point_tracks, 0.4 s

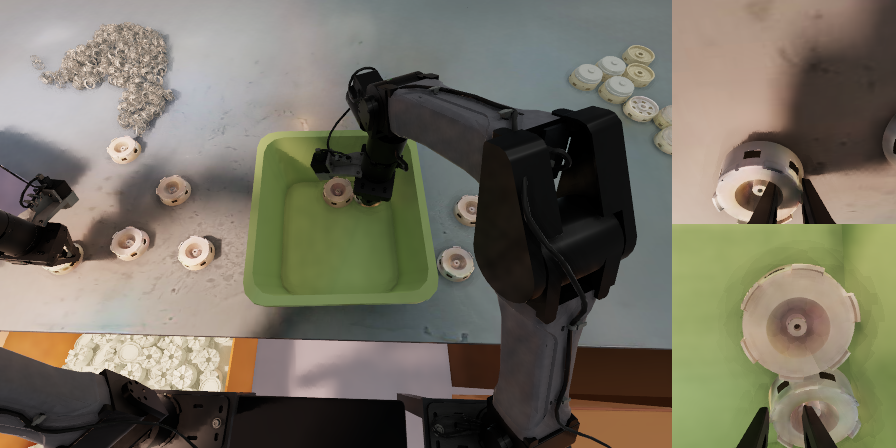R 64 -57 636, -8 42 91, 18 -89 42, 26. L -496 58 594, 2 37 93, 100 7 -5, 19. Camera 578, -1 -43 -90
0: (380.6, 158.4, 0.527)
1: (366.7, 204.9, 0.626)
2: (369.9, 185.4, 0.645)
10: (4.2, 233.0, 0.482)
11: (77.7, 256.2, 0.593)
12: (57.4, 254.6, 0.595)

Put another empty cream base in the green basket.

0: (382.8, 151.8, 0.508)
1: (366.9, 198.6, 0.610)
2: (370.3, 178.5, 0.627)
10: (-5.5, 228.3, 0.453)
11: (68.1, 249.8, 0.567)
12: (54.1, 248.1, 0.567)
